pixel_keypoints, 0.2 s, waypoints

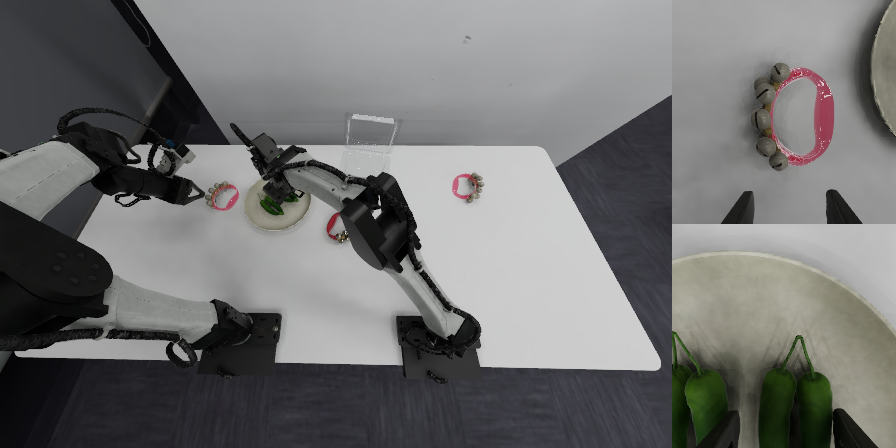R -183 -109 633, -34 8 94, 64 -71 29, 55. L -407 -93 540, 16 0 99, 93 32 -15, 41. Camera 568, -1 -39 -92

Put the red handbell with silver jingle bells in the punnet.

R455425388446462408457438408 L311439500367456501352448498
